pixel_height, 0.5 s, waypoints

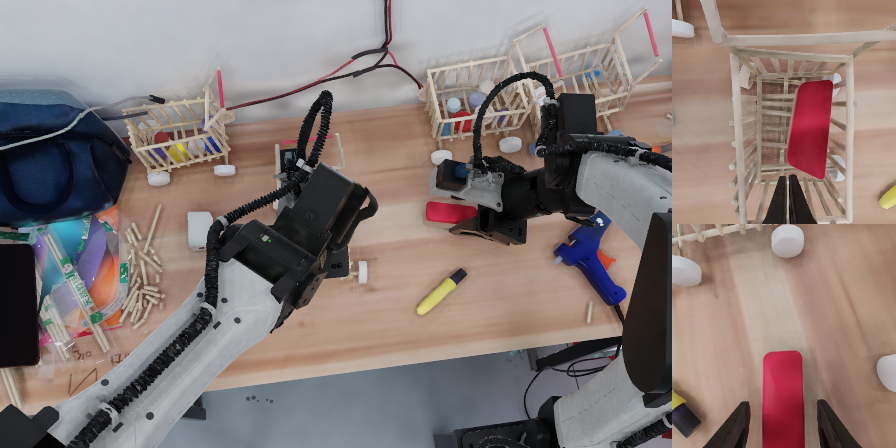R 170 777 288, -60 79 9, 13 -1 99, 47. L -35 717 226, 4 91 41, 99 -8 7, 2. Camera 816, 0 94 33, 100 0 0

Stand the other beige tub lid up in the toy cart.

R458212040500499500478 L316246078496500501499
